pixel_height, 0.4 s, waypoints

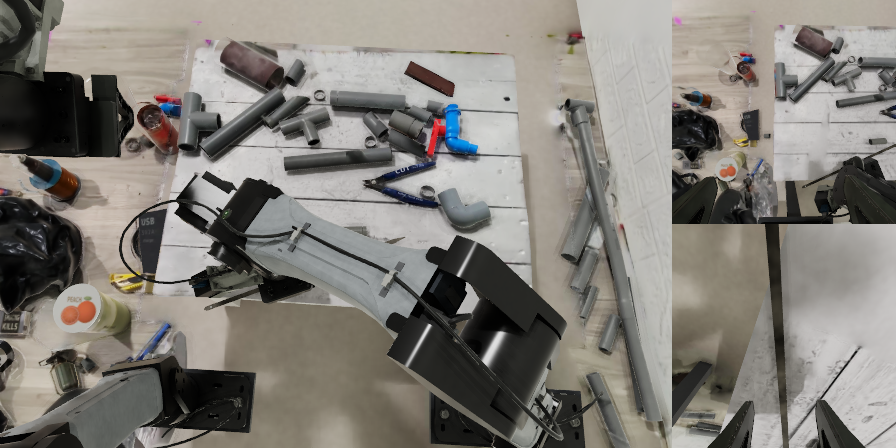R -80 686 132, 4 100 0, -31 2 95, 45. L -256 414 234, 5 88 47, 100 -2 -6, 92. Camera 721, -1 96 29, 100 1 0

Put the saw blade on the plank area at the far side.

R286279022499496502499
